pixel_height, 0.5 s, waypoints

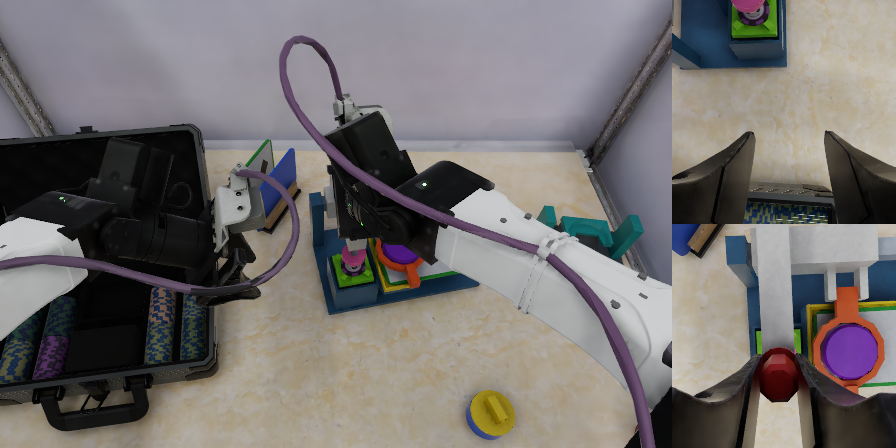R 38 517 409, -12 67 73, 99 0 17, 22. L -104 539 328, 80 57 18, 22 1 -98, 51. Camera 719, 1 79 61, 100 -2 0

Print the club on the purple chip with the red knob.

R352230172497496500478 L251272180500500500499
